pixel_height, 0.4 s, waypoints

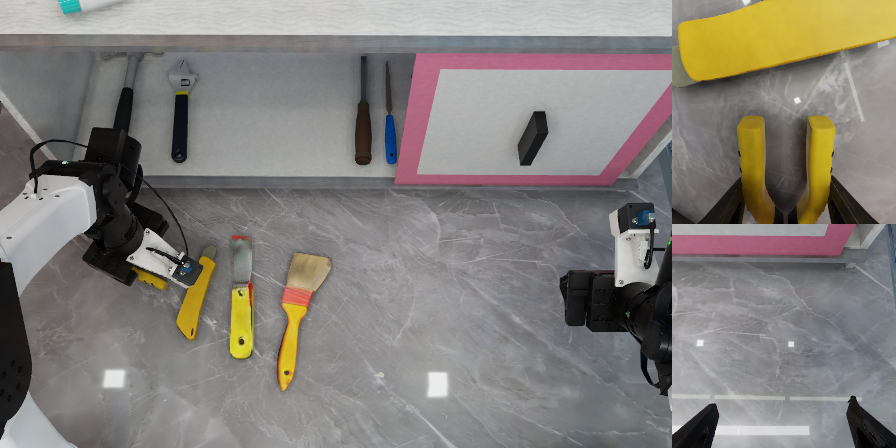R 337 758 262, 0 82 57, 100 0 0, 92. L -290 848 334, -1 100 4, -45 3 -89, 57. Camera 879, -1 91 42, 100 1 0

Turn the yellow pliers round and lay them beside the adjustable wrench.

R602284122500500500501 L145266019497500499482
